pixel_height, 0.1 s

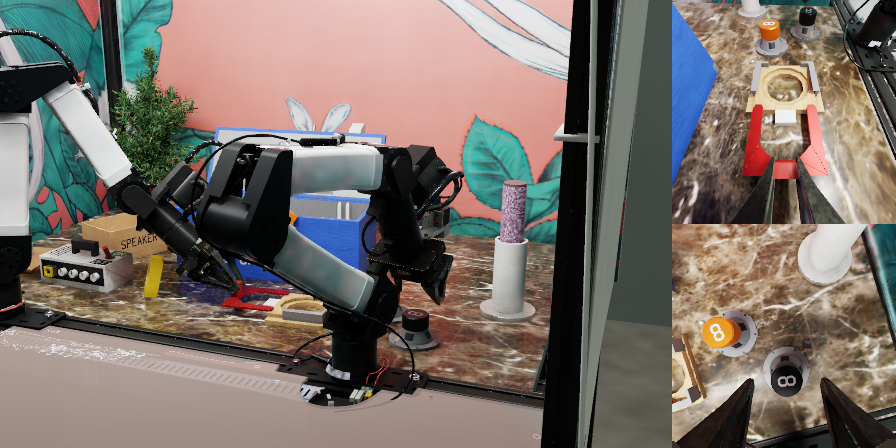R 125 439 1160, 27 89 37, 81 -1 -59, 68. L -171 480 1305, 75 62 -23, -30 0 -96, 22. Camera 518, 0 27 96, 100 0 0

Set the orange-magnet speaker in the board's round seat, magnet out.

R409281096496492503501 L235285038500500500478
